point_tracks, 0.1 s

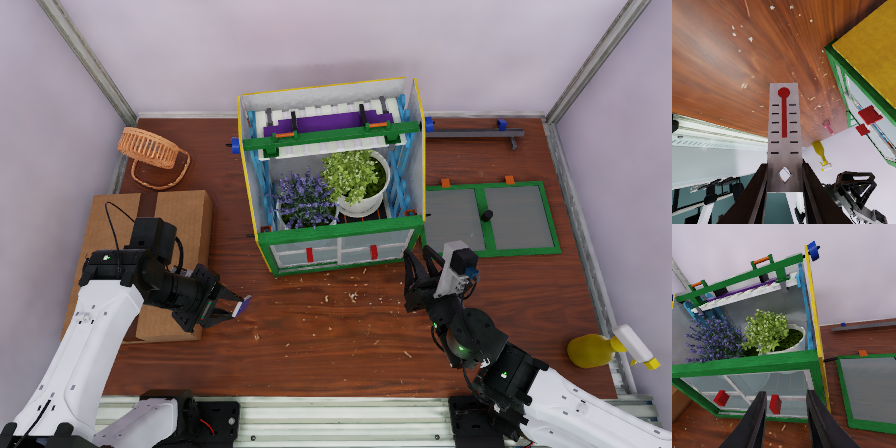R 143 52 701, -30 -80 52, 93 -13 35, 34. L -189 151 737, 60 34 72, 44 -89 5, 30. Camera 875, -1 -42 -91
0: (448.7, 317.2, 0.639)
1: (404.5, 256.3, 0.692)
2: (431.3, 251.6, 0.711)
10: (175.0, 292.3, 0.650)
11: (239.4, 294.2, 0.738)
12: (227.0, 318.6, 0.736)

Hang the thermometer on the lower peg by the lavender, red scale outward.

0: (428.3, 325.3, 0.657)
1: (391.9, 262.3, 0.710)
2: (419.5, 259.1, 0.725)
10: (170.1, 281.8, 0.647)
11: (232.5, 288.2, 0.736)
12: (228.6, 298.6, 0.734)
